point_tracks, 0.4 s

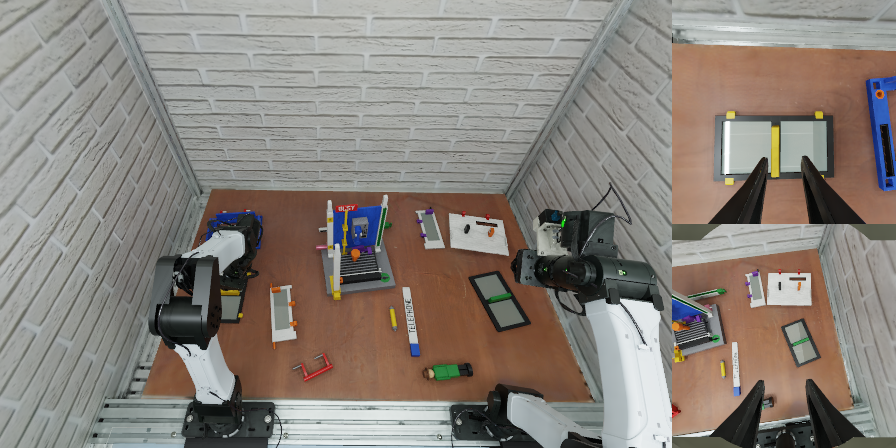R 406 92 704, 7 8 99, 99 13 -8, 42. L -309 163 936, -47 51 72, 1 -81 58, 33. Camera 897, 1 -62 -78
0: (560.8, 270.9, 0.585)
1: (511.8, 265.4, 0.707)
2: (542.1, 269.5, 0.702)
10: (237.6, 263.5, 0.850)
11: (228.5, 273.2, 0.952)
12: (224.8, 290.2, 0.921)

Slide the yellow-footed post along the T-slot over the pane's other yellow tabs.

0: (560.8, 270.8, 0.585)
1: (511.6, 265.4, 0.707)
2: (542.3, 269.5, 0.702)
10: (236.2, 265.6, 0.848)
11: (225.9, 276.5, 0.947)
12: (221.7, 293.2, 0.914)
